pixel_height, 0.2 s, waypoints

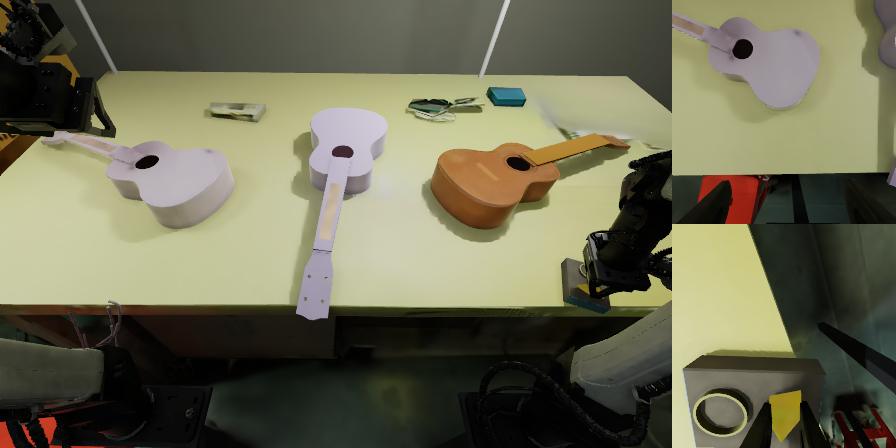R 474 517 285, 17 98 -9, -32 -3 -95, 20. L -344 242 370, 0 87 50, 100 0 -1, 80. Camera 553, 0 76 65, 100 0 0

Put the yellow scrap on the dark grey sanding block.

R593290032500500501513 L076129311500500500501
